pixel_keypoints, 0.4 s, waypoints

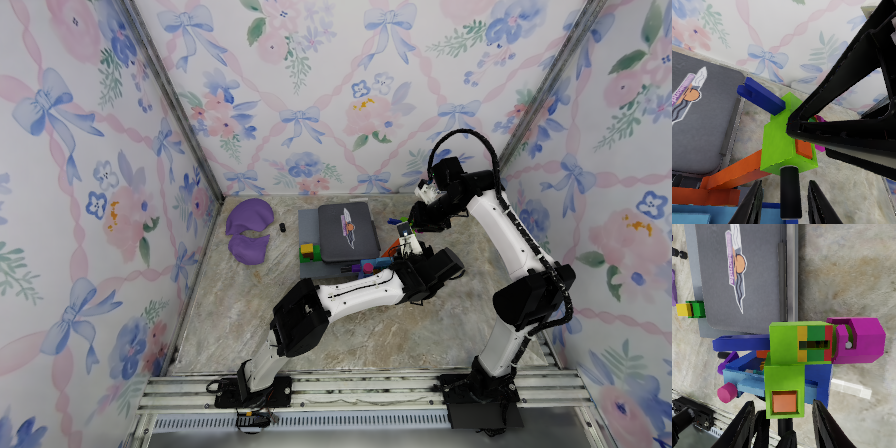R 229 9 814, -38 40 84, 93 16 34, 42. L 212 58 805, 6 -49 87, 93 -30 -23, 32. Camera 900, 0 -62 -78

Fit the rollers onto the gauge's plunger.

R606477500568502498587507502 L581571503584528503563537505
